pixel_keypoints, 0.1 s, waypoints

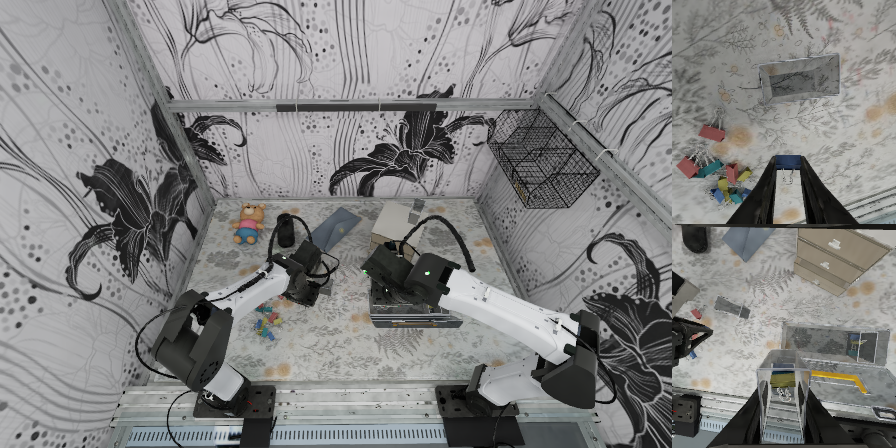R 122 174 732, -12 27 96, 99 0 12, 32. L -87 224 861, 14 49 86, 92 25 -29, 24. Camera 882, 0 -64 -76

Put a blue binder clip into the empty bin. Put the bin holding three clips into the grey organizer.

R596594557566593549582593550 L468569513484603493479590504
